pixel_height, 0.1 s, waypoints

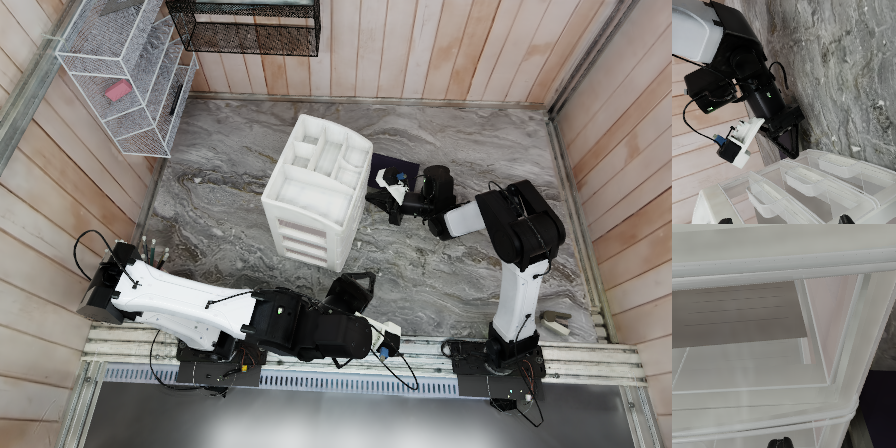R 84 878 536, -90 29 33, 35 3 94, 0. L 52 722 248, 56 51 66, -34 86 -38, 47. Camera 934, 0 88 47, 100 0 0

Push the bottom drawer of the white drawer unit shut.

R370196053500500499500 L365286212500501500500
